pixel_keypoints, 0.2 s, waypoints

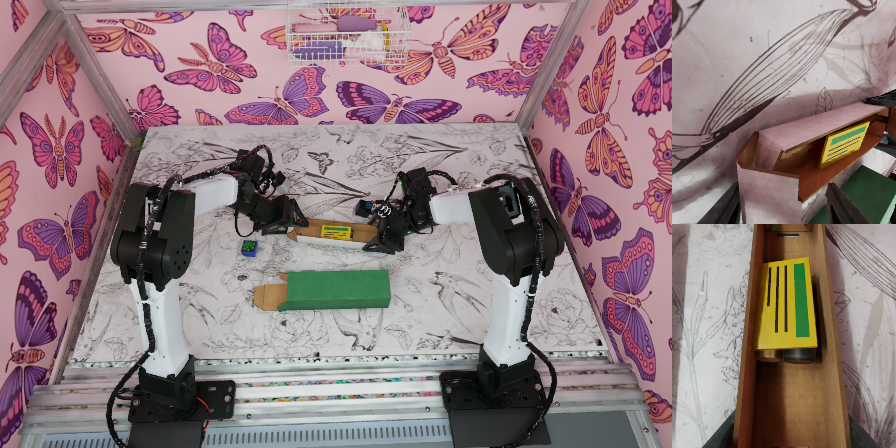R 79 34 1007, -69 31 65, 13 -84 53, 54. L -98 6 996, 65 36 67, 76 -28 -59, 56. Camera 877, 0 -54 -84

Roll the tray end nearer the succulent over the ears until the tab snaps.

R570498501531538504532503499 L425473496475493495452508500
